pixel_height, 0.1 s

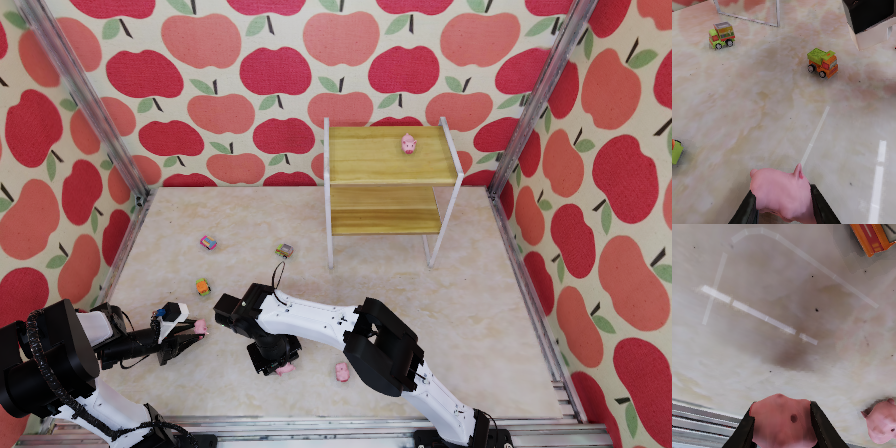R -122 843 272, 10 99 -12, 87 -3 49, 35. L -336 847 356, 76 47 44, 50 0 -87, 35. Camera 890, 0 78 63, 100 0 0

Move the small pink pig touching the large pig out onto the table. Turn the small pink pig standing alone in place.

R282369046496499500496 L197329046501500496496
